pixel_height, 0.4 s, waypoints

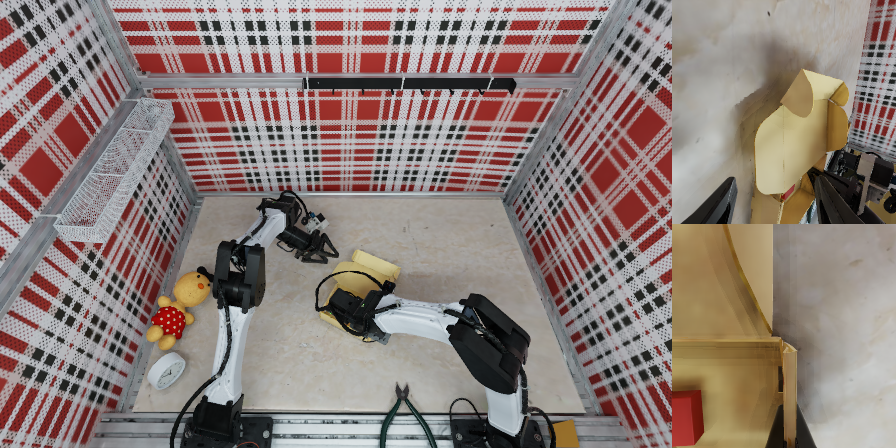R 109 884 351, 21 91 36, 88 -2 -47, 5. L -22 843 542, 80 58 -17, 55 -82 -17, 56. Camera 911, 0 78 62, 100 0 0

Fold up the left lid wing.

R376324027500500500495 L340264046498500500501
